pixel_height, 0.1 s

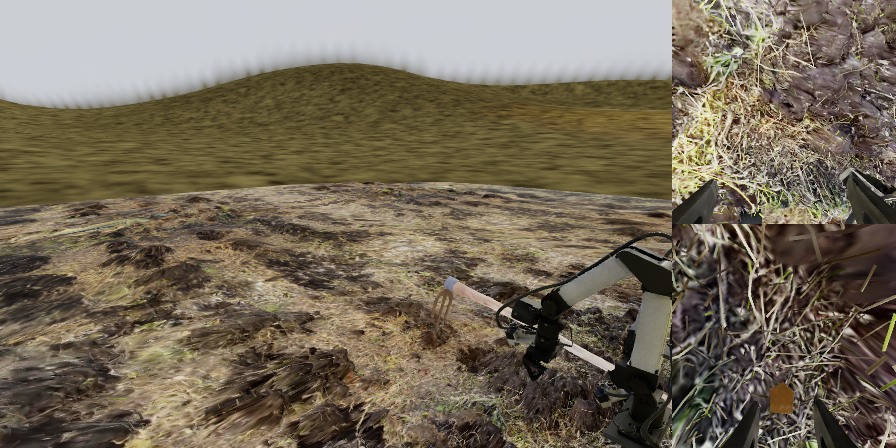R 927 841 1060, 4 100 2, 9 -3 100, 36. L 624 671 1063, 8 96 26, 74 -23 63, 91. Camera 876, 0 20 98, 100 0 0

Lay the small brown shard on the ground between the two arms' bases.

R633399104499500503509 L540368206500500500501
